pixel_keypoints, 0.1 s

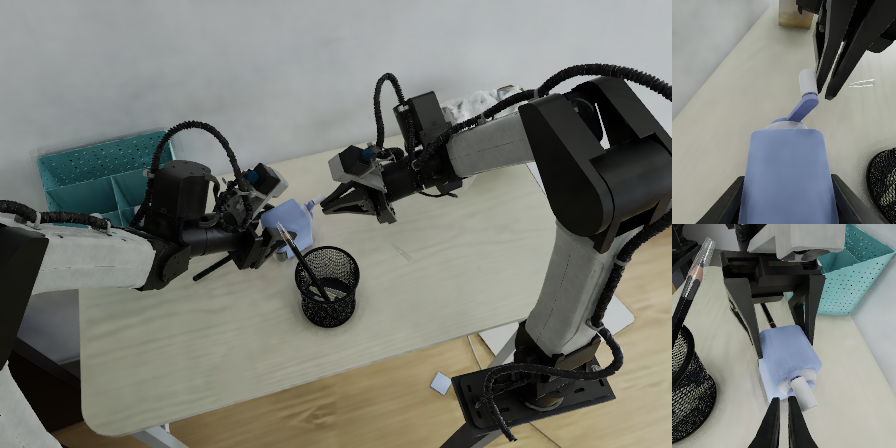R -10 -27 784, -91 34 23, -24 -88 40, 7. L -89 0 796, 70 -11 70, 56 69 -45, 57. Camera 740, 0 -54 -84

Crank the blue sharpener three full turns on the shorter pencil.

R563416495491467500488448496 L376514500454522503433479497
